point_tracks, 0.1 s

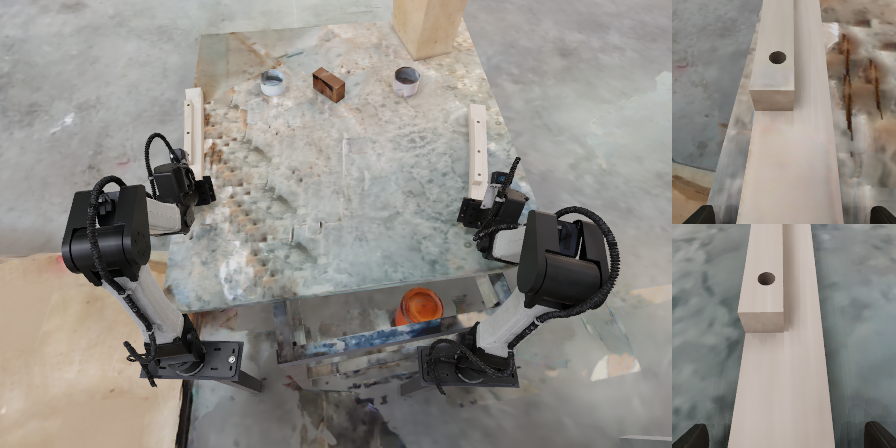R 379 -51 966, 14 -43 89, 98 16 -7, 77. L -384 -109 990, -15 -43 89, 98 -15 9, 76. Camera 850, 1 -47 -88
0: (490.9, 223.9, 0.859)
1: (461.4, 201.5, 0.970)
2: (498.6, 207.4, 0.963)
10: (183.9, 200.2, 0.883)
11: (211.9, 181.2, 0.995)
12: (175.4, 186.2, 0.986)

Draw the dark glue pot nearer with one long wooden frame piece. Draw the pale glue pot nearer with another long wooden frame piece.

0: (490.1, 219.9, 0.866)
1: (461.3, 196.3, 0.974)
2: (498.3, 201.7, 0.967)
10: (183.8, 197.0, 0.889)
11: (211.4, 176.7, 0.998)
12: (175.2, 181.4, 0.989)
